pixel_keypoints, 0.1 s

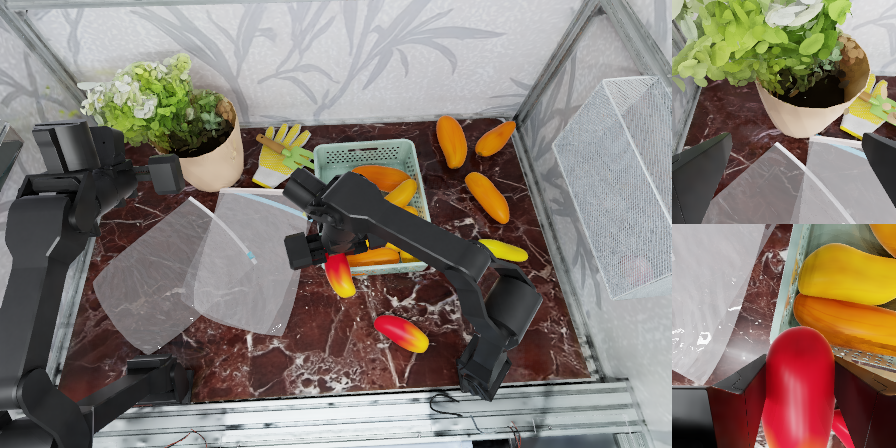R -6 61 746, -9 40 91, 95 -23 20, 35. L -347 -102 661, -5 -40 91, 100 -7 2, 86. Camera 834, 0 -43 -90

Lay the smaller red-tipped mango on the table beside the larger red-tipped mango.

R494569501485602504507588498 L272446500336412500277418500
